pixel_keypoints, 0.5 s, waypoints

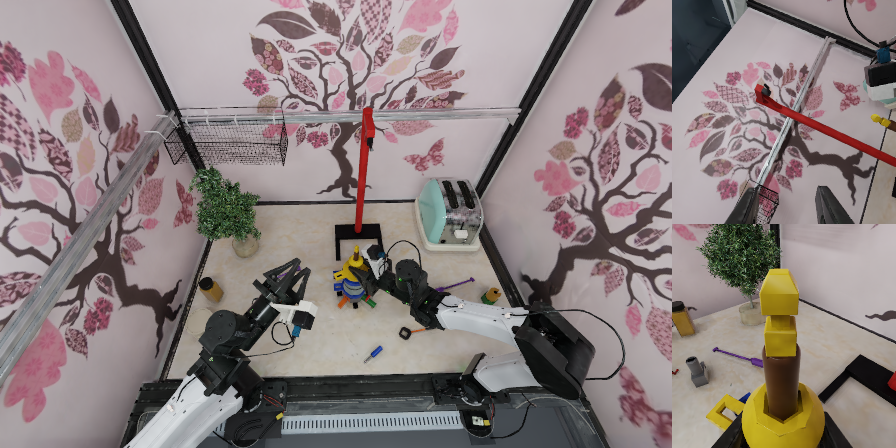R 64 121 806, -73 -34 59, 66 -57 49, 39. L -80 100 605, 62 -74 27, 43 61 67, 35. Camera 894, -1 -65 -76

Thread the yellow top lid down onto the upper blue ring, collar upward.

R549599484515567506528554493 L427633500471577504457556496
